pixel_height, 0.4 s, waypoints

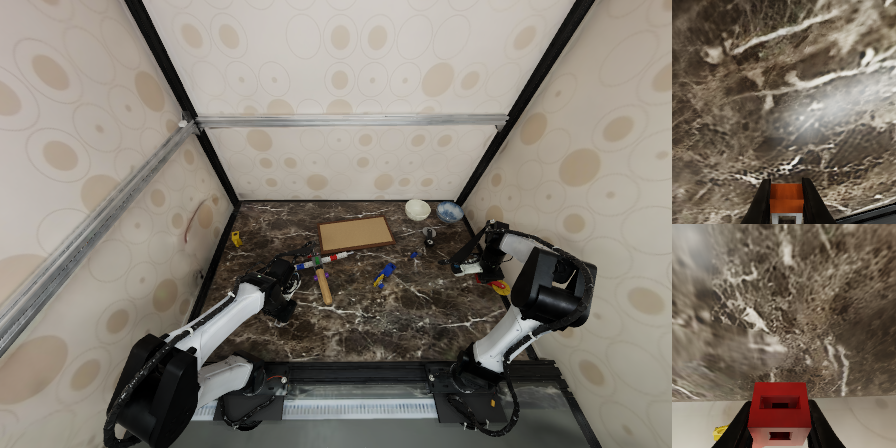R 546 754 364, 26 97 -3, 9 1 100, 34. L -173 744 232, 3 100 6, 91 0 -42, 23. Camera 799, 0 77 63, 100 0 0

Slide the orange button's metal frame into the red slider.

R484274059502500500466 L284313055500500500477
